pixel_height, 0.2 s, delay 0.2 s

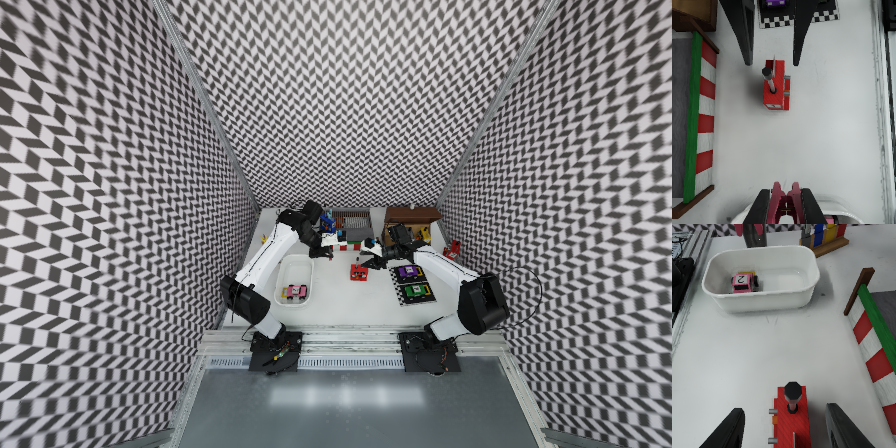R 110 721 392, -85 53 4, 6 2 100, 49. L -28 639 375, 53 85 0, -1 0 -100, 18. Camera 896, -1 77 63, 100 1 0

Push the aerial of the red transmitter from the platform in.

R362258177502500500501 L331253256500500500494
